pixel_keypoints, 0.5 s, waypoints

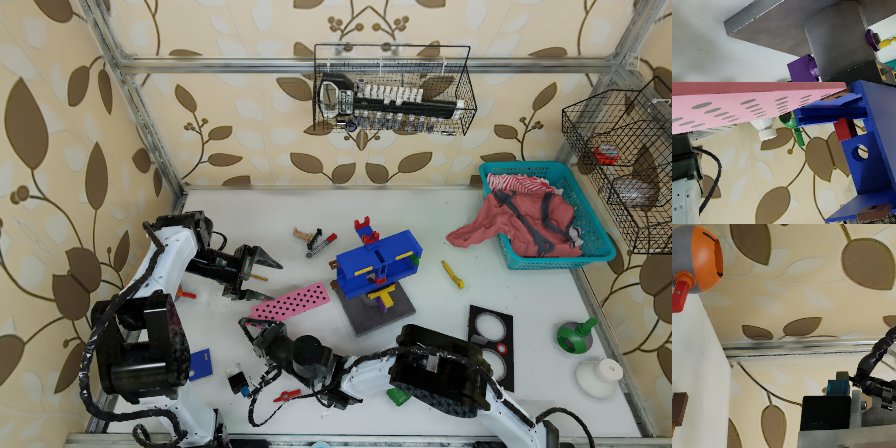R -192 211 822, -82 -44 36, 3 -66 -75, 4. L -132 123 816, 84 34 43, 17 -91 38, 64. Camera 893, -2 -63 -78

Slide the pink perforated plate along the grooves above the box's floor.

R457694498415648500413643505 L383563499442563497434615498
